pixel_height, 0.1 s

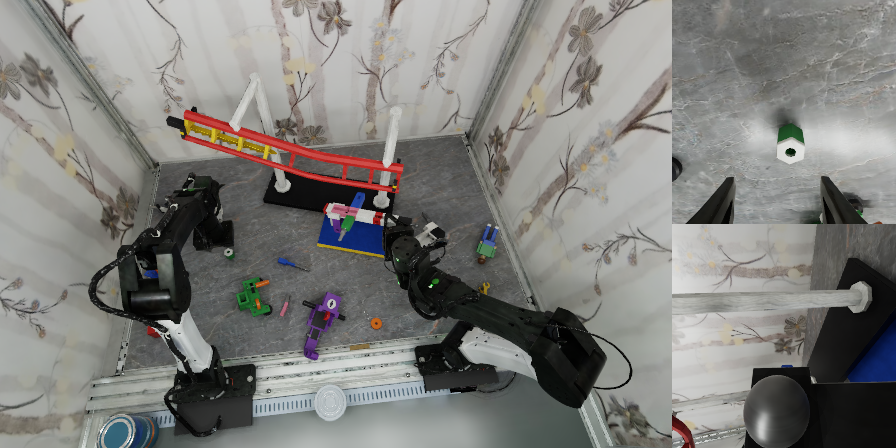R 118 763 455, -16 24 96, 7 97 -23, 19. L -347 892 449, -2 100 2, 99 2 15, 57. Camera 961, -2 86 51, 100 2 0

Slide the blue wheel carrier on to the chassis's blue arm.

R389221197500500500485 L209252078511478516508
